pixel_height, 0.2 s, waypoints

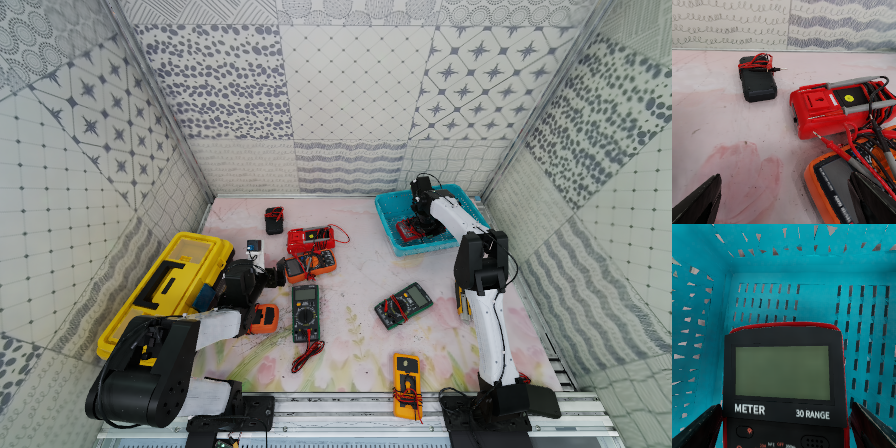R 355 760 626, 39 85 37, 33 25 -91, 92. L -206 703 422, 11 43 90, 99 -7 -9, 93. Camera 802, 0 78 63, 100 -1 0

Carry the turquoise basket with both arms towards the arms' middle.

R430220065498499500501 L279254118497498492500
